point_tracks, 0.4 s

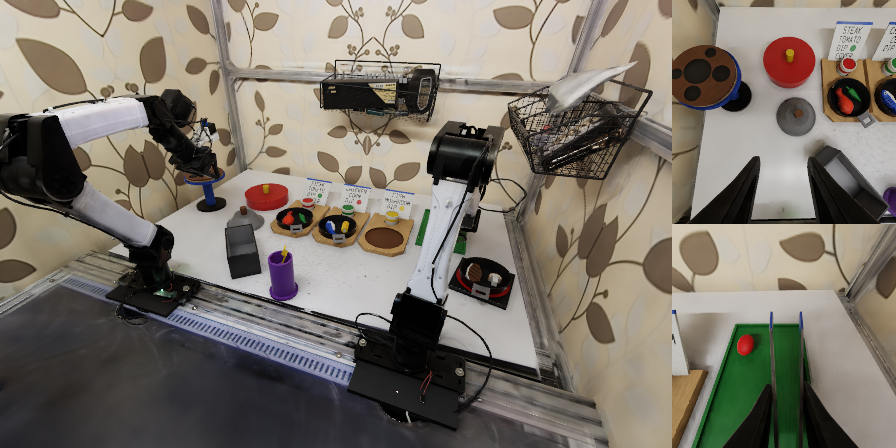R 364 -14 926, 32 3 95, 93 19 -32, 29. L -362 -142 874, 21 43 88, 93 18 -31, 51. Camera 533, 0 -85 -52
0: (459.7, 217.0, 0.813)
1: (448.8, 217.7, 0.934)
2: (466.1, 220.8, 0.918)
10: (180.4, 146.3, 0.768)
11: (218.3, 175.6, 0.863)
12: (197.9, 172.2, 0.885)

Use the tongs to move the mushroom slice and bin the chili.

0: (439.9, 182.2, 0.769)
1: (426.4, 191.9, 0.891)
2: (443.8, 193.0, 0.880)
10: (180.5, 146.4, 0.769)
11: (218.3, 175.6, 0.863)
12: (198.0, 172.3, 0.885)
